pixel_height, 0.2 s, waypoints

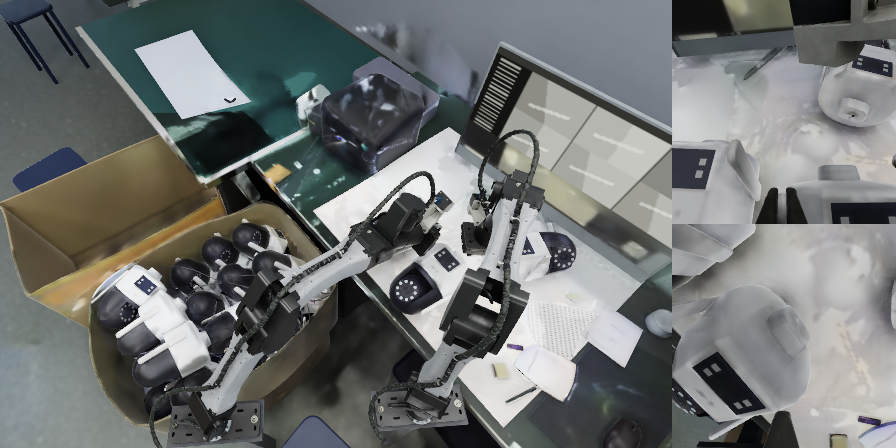R 308 803 449, -11 99 11, 99 11 -3, 0. L 234 789 510, 74 49 46, 52 0 -85, 7. Camera 981, -1 83 55, 100 1 0

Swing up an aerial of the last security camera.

L440228187500501499493
